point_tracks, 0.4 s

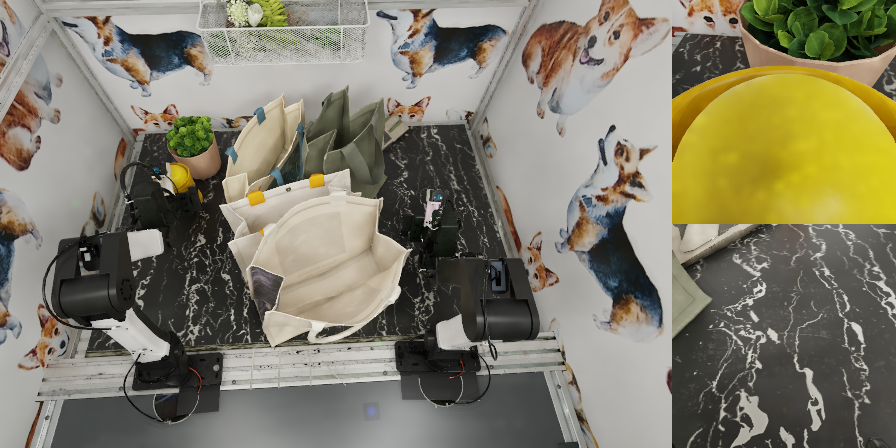R 241 -25 1000, -1 -53 85, 100 4 3, 91. L -434 -95 999, -11 -56 82, 99 -11 5, 87. Camera 921, 1 -49 -87
0: (433.4, 239.3, 0.898)
1: (403.1, 214.1, 0.998)
2: (442.7, 215.6, 1.002)
10: (167.0, 212.8, 0.900)
11: (198.6, 187.7, 1.002)
12: (159.2, 191.9, 0.996)

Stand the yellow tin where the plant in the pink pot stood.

0: (433.4, 239.2, 0.898)
1: (403.1, 214.0, 0.998)
2: (442.7, 215.5, 1.002)
10: (173.6, 213.7, 0.918)
11: (197.0, 188.5, 1.016)
12: (172.8, 190.6, 1.013)
